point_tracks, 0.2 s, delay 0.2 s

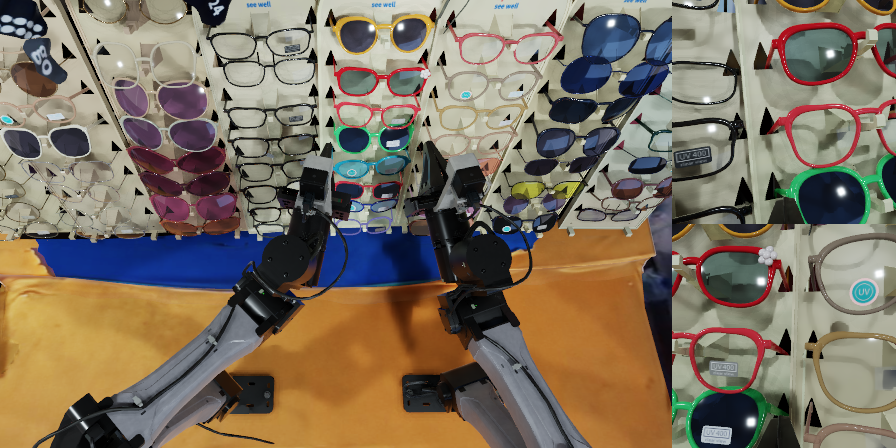R 139 -109 614, -21 -97 13, 97 -20 10, 0. L -13 -104 606, 21 -96 17, 98 21 -3, 0. Camera 903, 2 -33 -94
0: (449.6, 228.9, 0.598)
1: (423.2, 151.5, 0.613)
2: (436.0, 149.1, 0.615)
10: (309.0, 231.9, 0.586)
11: (334.1, 154.0, 0.606)
12: (320.7, 151.2, 0.606)

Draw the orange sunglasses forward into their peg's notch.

0: (467.7, 206.2, 0.507)
1: (434.5, 124.6, 0.547)
2: (449.1, 122.5, 0.548)
10: (298.2, 208.1, 0.490)
11: (332.7, 127.9, 0.533)
12: (317.7, 123.6, 0.533)
